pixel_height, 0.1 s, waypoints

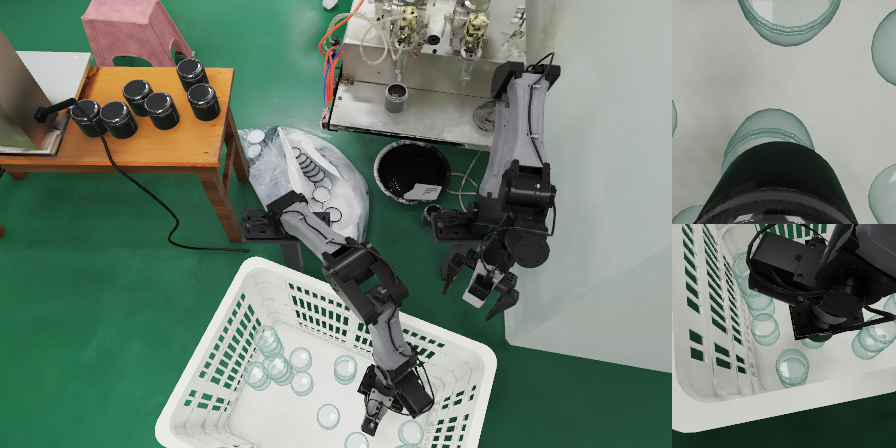R 257 855 266, -41 71 -58, -82 0 58, 89. L 105 1176 125, -12 97 -21, -91 -2 42, 62. Camera 1302, 0 89 46, 100 0 0

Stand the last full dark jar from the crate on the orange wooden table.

R468302448500501500501 L381391221498501499495
